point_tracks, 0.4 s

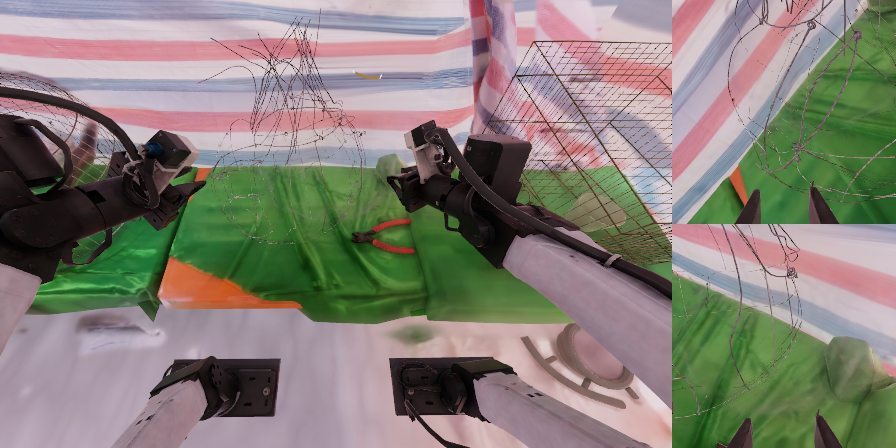R 135 -103 467, -44 -44 78, 87 -44 23, 35. L -251 -81 378, 32 -44 84, 62 77 16, 27. Camera 549, 1 -51 -86
0: (444.7, 194.9, 0.373)
1: (388.2, 181.2, 0.461)
2: (408.5, 171.3, 0.473)
10: (109.6, 202.5, 0.278)
11: (201.8, 188.6, 0.382)
12: (181.9, 166.9, 0.374)

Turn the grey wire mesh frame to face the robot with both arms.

0: (448.2, 186.8, 0.403)
1: (387.3, 182.4, 0.477)
2: (401.8, 170.3, 0.497)
10: (144.0, 242.2, 0.276)
11: (218.6, 213.5, 0.385)
12: (194.4, 197.9, 0.377)
